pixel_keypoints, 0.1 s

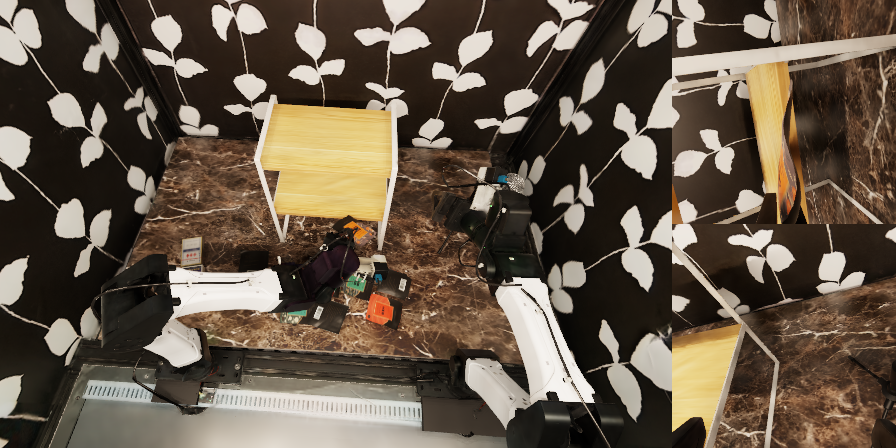R 267 -54 777, -18 -54 82, 93 19 33, 94. L 26 27 802, 32 -56 77, -16 77 62, 3. Camera 890, 1 -52 -85

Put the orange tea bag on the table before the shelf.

R644508500596456500636472500 L491594489511550491513542498
